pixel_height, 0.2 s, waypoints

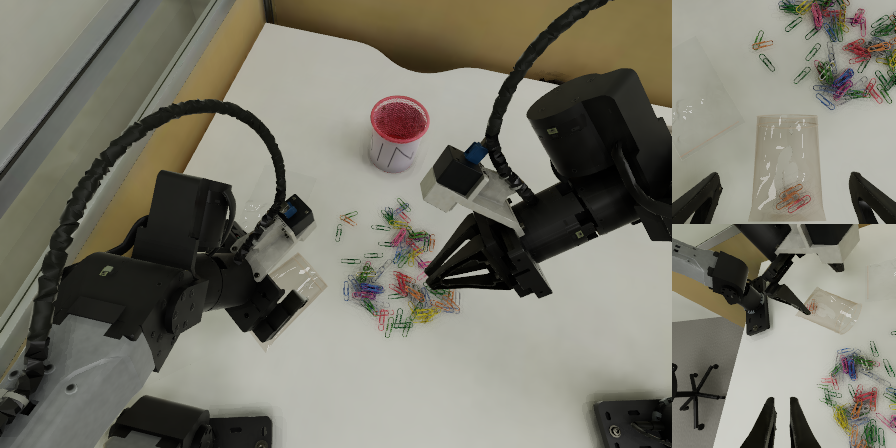R 114 393 135, -77 60 -24, 8 46 88, 13. L -65 501 170, 41 85 34, 66 -2 -75, 92. Camera 592, 2 90 44, 100 -2 0

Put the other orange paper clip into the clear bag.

R438275199500500500499 L270269114500499504501
